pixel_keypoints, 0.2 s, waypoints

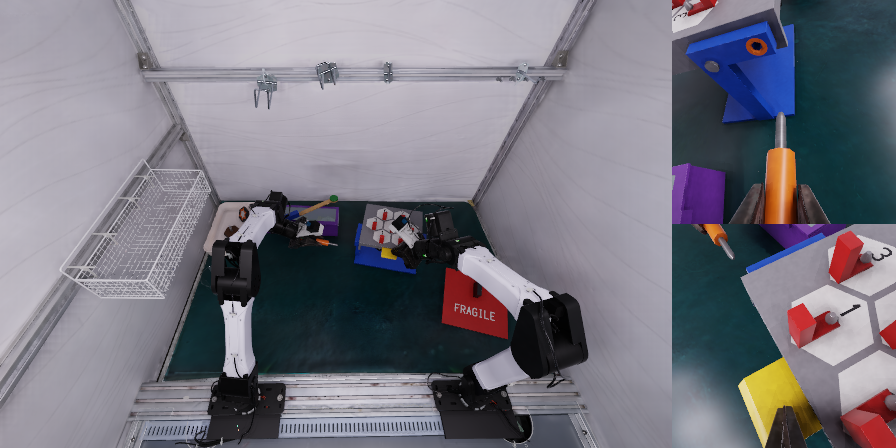R 188 89 864, -59 13 80, 65 -51 56, 0. L -61 58 940, 83 36 44, -18 90 -39, 19. Camera 887, 0 -66 -75

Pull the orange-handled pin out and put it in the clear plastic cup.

R593518486558520486561515485 L444505463472531486475520481
